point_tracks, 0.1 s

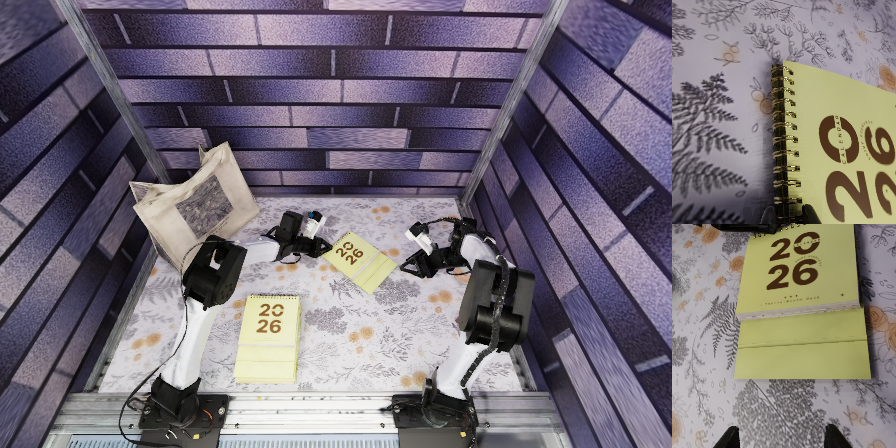R 212 120 902, -70 23 68, 60 -32 73, 45. L -28 80 1054, 76 12 64, 63 16 -76, 15. Camera 882, 1 -64 -77
0: (445.3, 258.2, 0.821)
1: (402.4, 269.0, 0.878)
2: (411.8, 259.8, 0.925)
10: (299.1, 244.6, 0.977)
11: (330.9, 248.2, 1.041)
12: (324.8, 246.0, 1.068)

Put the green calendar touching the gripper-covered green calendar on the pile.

0: (445.3, 258.2, 0.820)
1: (402.5, 268.9, 0.878)
2: (411.7, 259.9, 0.925)
10: (299.1, 247.6, 0.981)
11: (329.5, 251.8, 1.050)
12: (326.1, 250.6, 1.065)
